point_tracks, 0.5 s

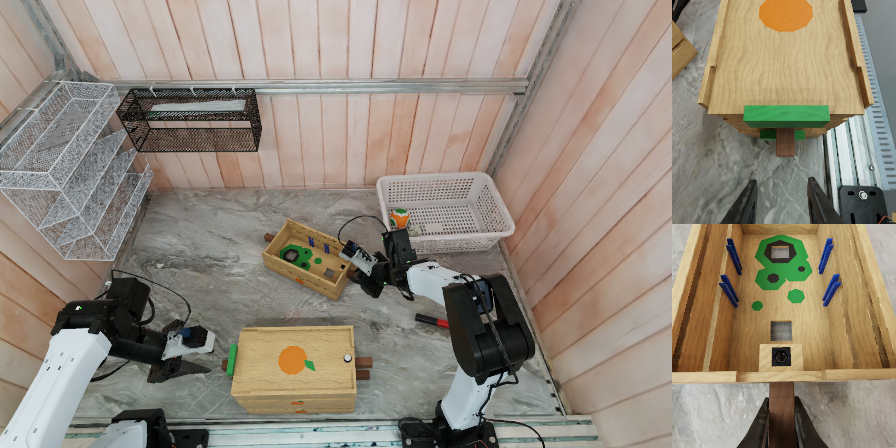R 51 140 951, -60 17 78, 47 -71 52, 16. L -257 269 705, 70 44 56, 2 77 -64, 33. Camera 882, 0 -63 -77
0: (387.7, 273.7, 0.858)
1: (352.3, 281.9, 0.942)
2: (358.3, 271.2, 0.960)
10: (144.6, 345.4, 0.638)
11: (202.7, 374.7, 0.688)
12: (208.4, 347.2, 0.722)

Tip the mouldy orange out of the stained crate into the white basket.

0: (387.5, 278.1, 0.860)
1: (352.2, 286.6, 0.942)
2: (355.0, 280.5, 0.953)
10: (144.6, 345.5, 0.638)
11: (202.6, 375.1, 0.687)
12: (208.4, 347.1, 0.722)
